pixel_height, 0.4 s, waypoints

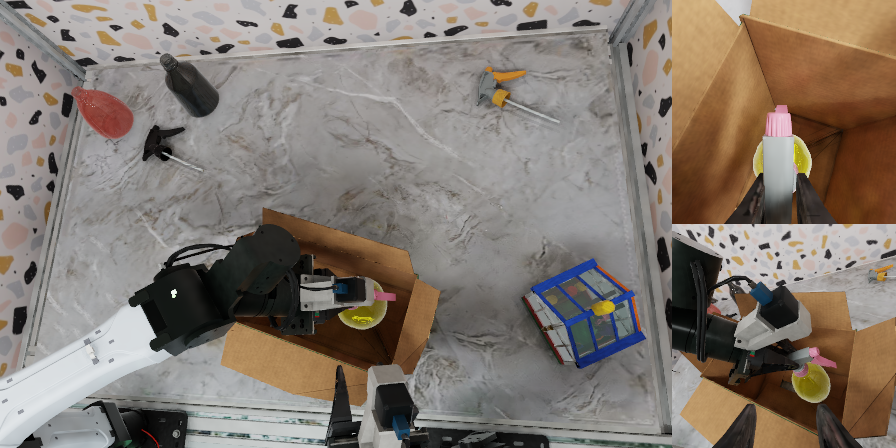R -71 564 -20, -22 40 89, 94 34 8, 44. L -105 667 82, 65 76 4, 1 4 -100, 20. Camera 844, -17 95 27, 98 17 0

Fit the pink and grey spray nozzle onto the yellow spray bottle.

R360375281500500500501 L339305145491498514480
